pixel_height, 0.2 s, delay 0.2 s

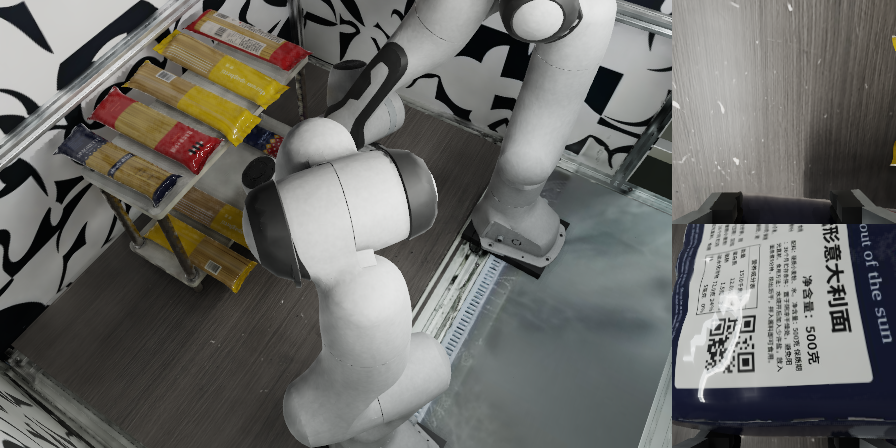R -4 1048 788, -6 95 -32, -84 12 52, 45. L -88 1051 646, 23 96 15, -85 12 51, 45. Camera 1177, -2 84 54, 100 2 0

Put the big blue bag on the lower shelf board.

R318169131516499514501 L283215130510501520500
